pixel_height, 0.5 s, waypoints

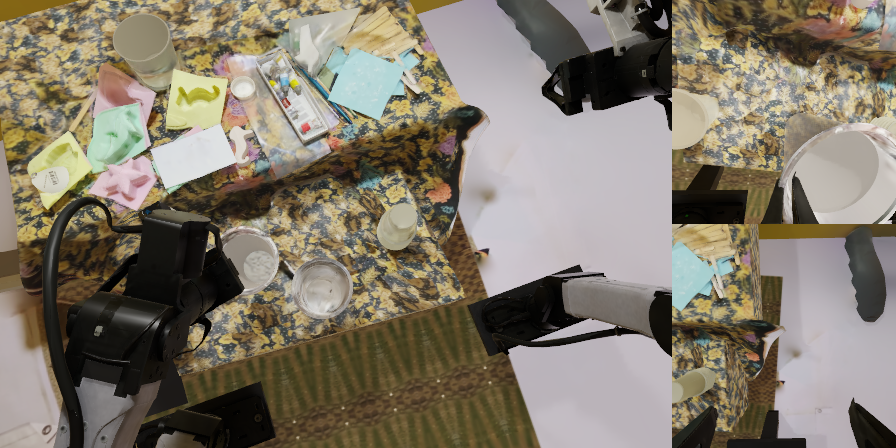R 323 524 336, -16 88 45, 95 1 32, 92. L -167 631 95, 4 94 35, 86 -21 46, 5. Camera 848, 0 97 26, 100 0 0

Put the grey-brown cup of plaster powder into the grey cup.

R583079324 L248278290507499490495
